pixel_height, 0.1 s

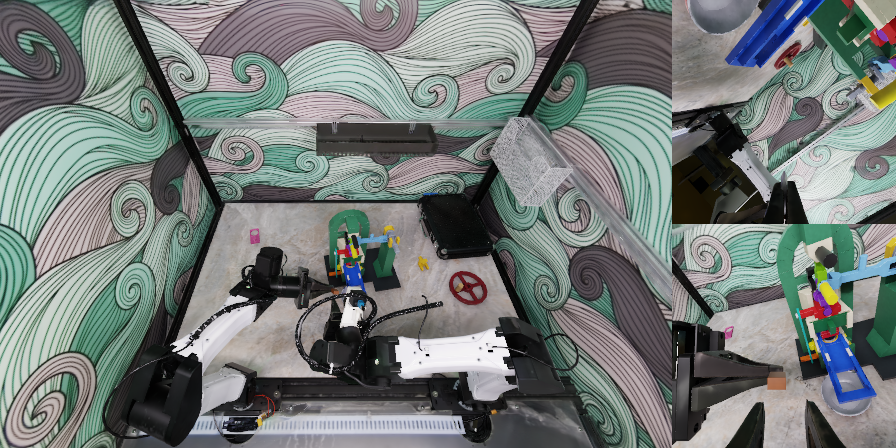R 11 671 301, -18 28 94, 95 29 10, 29. L -17 698 354, 95 30 11, 12 -65 75, 4. Camera 887, 0 76 64, 100 0 0

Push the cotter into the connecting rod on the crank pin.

R337298214500499501501 L329289189500500500496
